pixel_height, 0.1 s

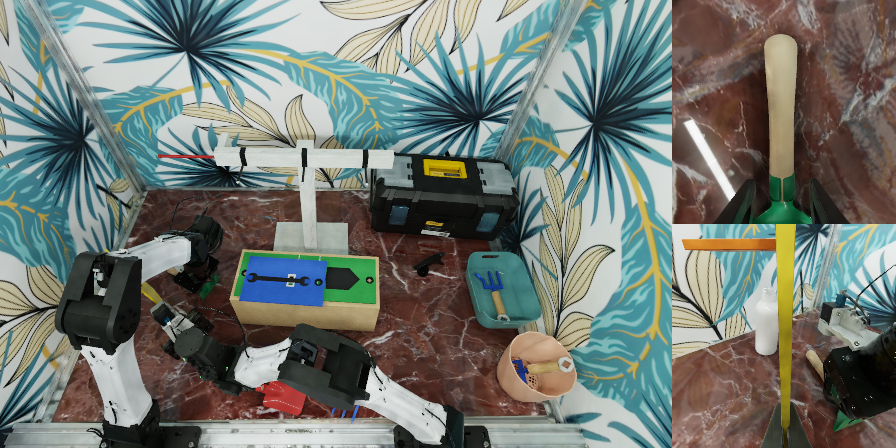R -366 791 357, -71 15 69, 68 -12 72, 4. L -361 875 490, -29 94 19, 43 -5 90, 41. Camera 896, 1 78 62, 100 -2 0

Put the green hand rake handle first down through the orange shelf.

R171314105500500500496 L197281020500500500496
